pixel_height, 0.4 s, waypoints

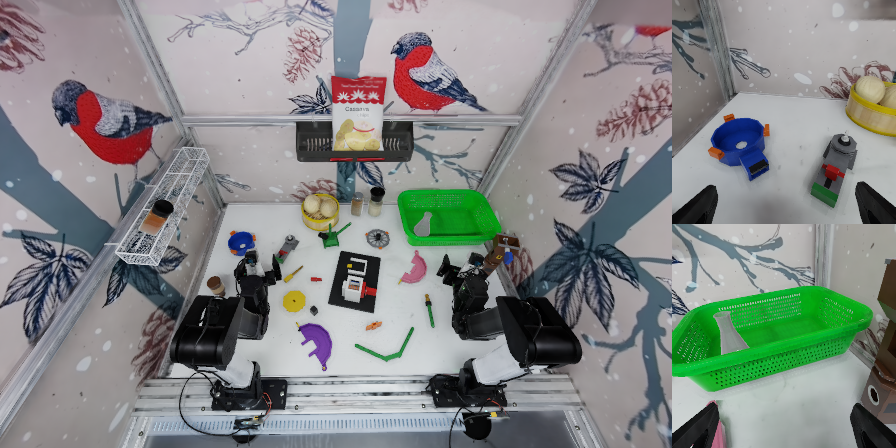R 425 779 494, 26 15 95, 96 8 -28, 93. L -255 779 497, -18 15 97, 98 0 19, 93. Camera 901, 0 76 65, 100 -1 0

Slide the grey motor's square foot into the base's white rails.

L262256128491507501479
